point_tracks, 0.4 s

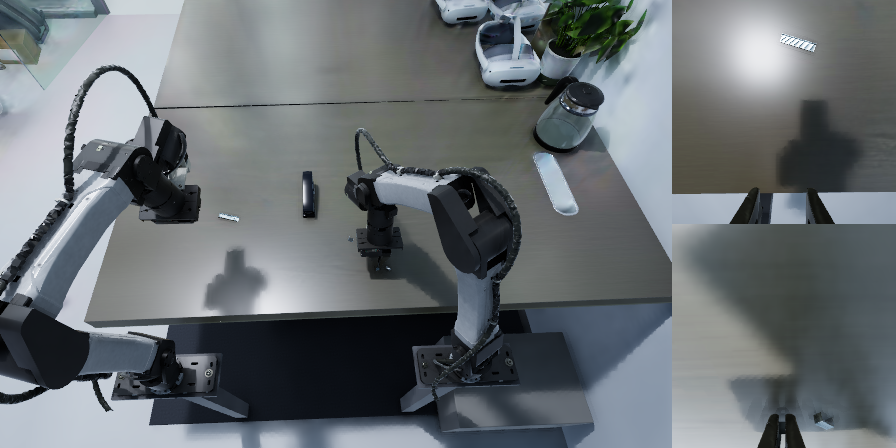R 100 94 902, 3 73 68, 100 -5 0, 6. L -298 -14 750, -1 28 96, 100 -2 2, 28. Camera 833, 1 -52 -85
0: (379.9, 226.9, 0.820)
1: (372.1, 263.4, 0.902)
2: (382.8, 262.9, 0.902)
10: (161.0, 195.6, 0.634)
11: (199.2, 216.5, 0.750)
12: (175.2, 217.1, 0.749)

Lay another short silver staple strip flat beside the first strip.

0: (380.5, 225.2, 0.812)
1: (368.6, 261.4, 0.895)
2: (385.5, 260.8, 0.896)
10: (161.0, 195.6, 0.634)
11: (199.1, 216.5, 0.750)
12: (175.3, 217.1, 0.749)
